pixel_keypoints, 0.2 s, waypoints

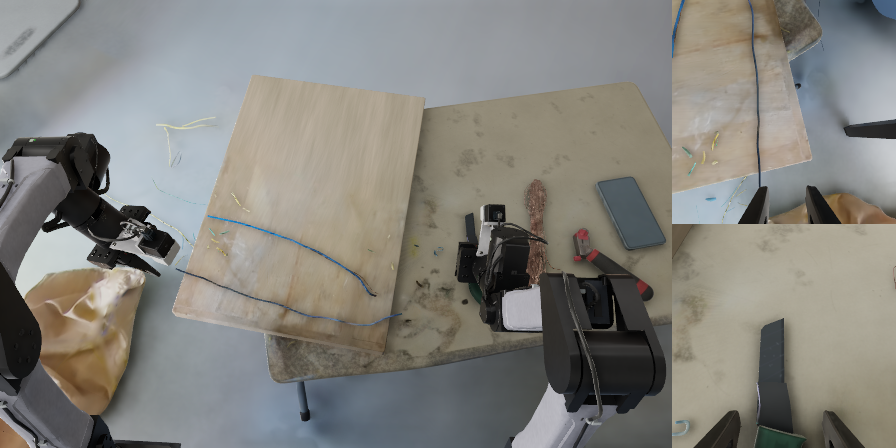R 273 45 996, 3 -36 93, 100 3 -2, 54. L -287 64 831, 49 57 66, -39 82 -42, 25. Camera 904, 0 -45 -89

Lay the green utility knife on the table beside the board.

R656578497620535498662538498
